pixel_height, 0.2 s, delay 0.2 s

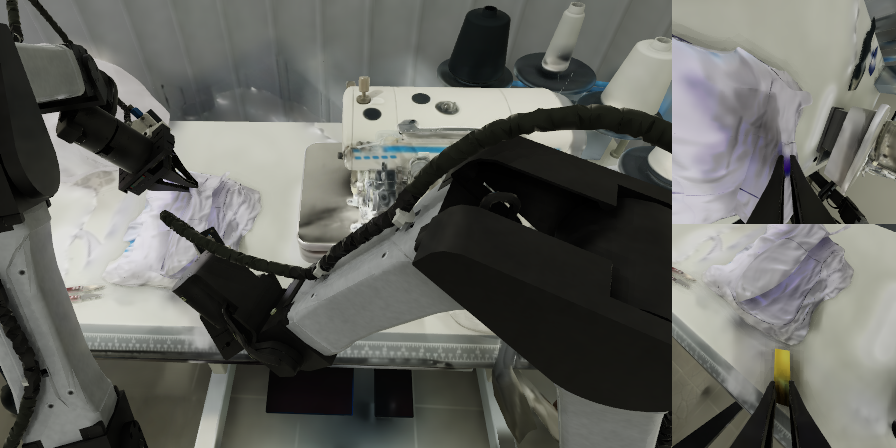R -145 524 318, -40 69 60, 81 -4 59, 15. L -241 475 509, 54 82 19, 79 -57 21, 8. Camera 560, -1 75 66, 100 1 0

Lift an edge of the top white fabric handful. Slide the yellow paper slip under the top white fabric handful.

R228297050502500505485 L189184085500500500492
